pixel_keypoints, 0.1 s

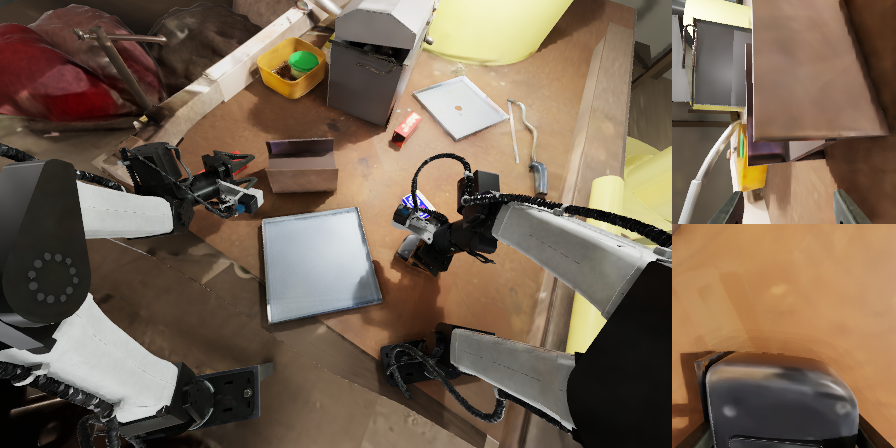R 191 64 579, -29 30 91, 54 -73 42, 68. L -198 -126 573, 65 -46 60, -13 71 69, 56. Camera 552, 7 -44 -90

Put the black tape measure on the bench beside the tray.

R618521500575557508586524492 L368453547420440523418407522
